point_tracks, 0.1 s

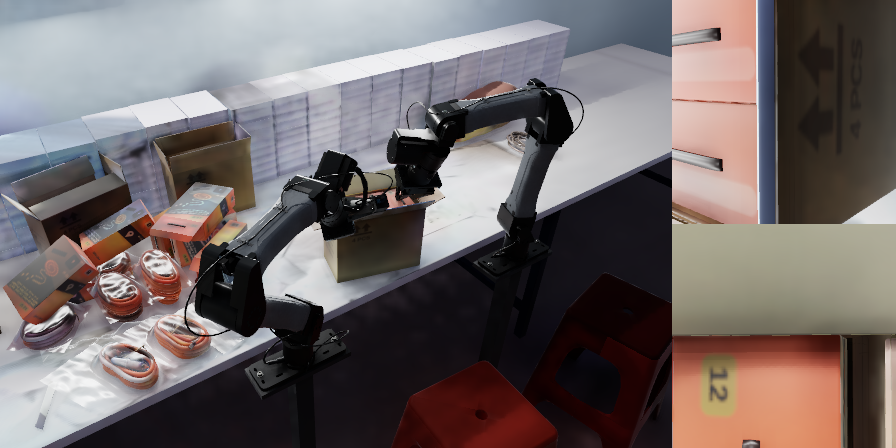R 168 -67 1315, -26 51 82, 94 -6 34, 34. L 9 -6 1199, 17 17 97, 23 95 -21, 2. Camera 884, 0 -82 -58
0: (424.8, 166.9, 1.216)
1: (395.1, 196.7, 1.306)
2: (415.2, 195.7, 1.324)
10: (330.7, 210.5, 1.082)
11: (341.4, 225.8, 1.196)
12: (339.1, 216.5, 1.201)

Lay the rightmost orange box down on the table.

0: (421.3, 168.4, 1.214)
1: (390.5, 199.3, 1.301)
2: (414.3, 198.0, 1.322)
10: (331.0, 210.9, 1.084)
11: (341.2, 227.1, 1.198)
12: (339.2, 218.6, 1.202)
